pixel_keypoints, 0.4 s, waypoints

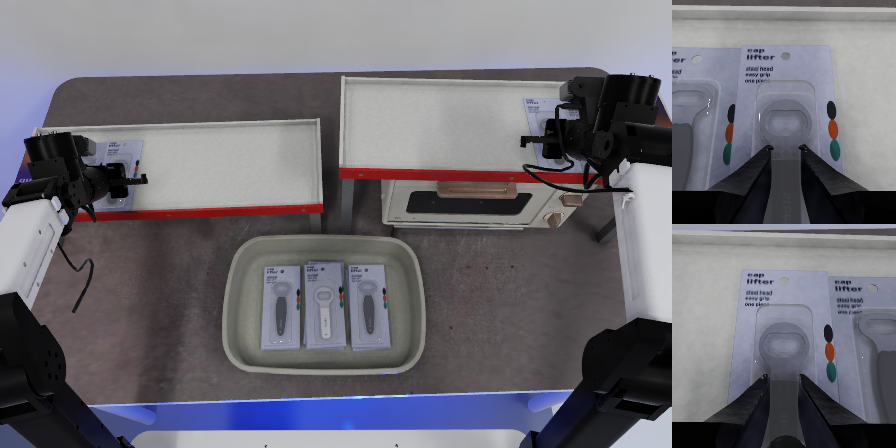R 368 -144 788, 1 -25 97, 100 2 0, 18. L -412 -87 879, -3 -24 97, 100 -4 2, 18. Camera 873, 0 -48 -88

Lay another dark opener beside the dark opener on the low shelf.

R763384500720376500731376500 L248450500284434500274434500
